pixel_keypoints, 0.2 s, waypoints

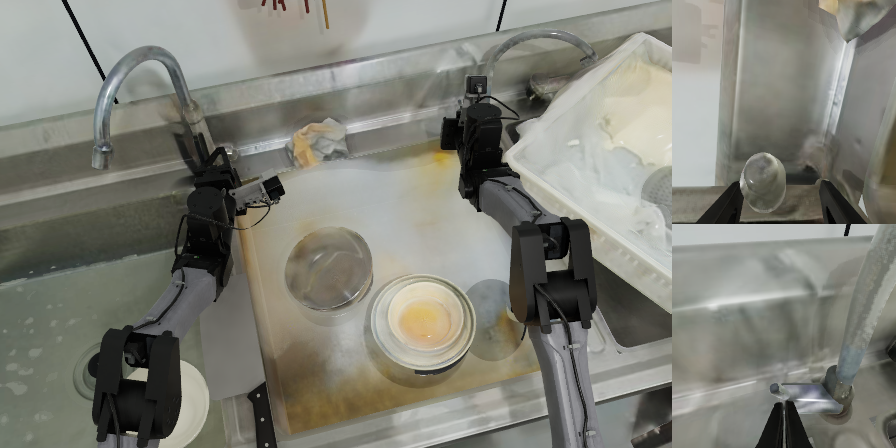R 251 -222 1130, 3 -66 75, 100 0 -4, 3. L -205 -113 1077, 0 -80 60, 19 59 78, 57. Camera 988, -2 -54 -84

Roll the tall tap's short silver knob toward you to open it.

R635384503619333503633333503 L384494502399439503383396499
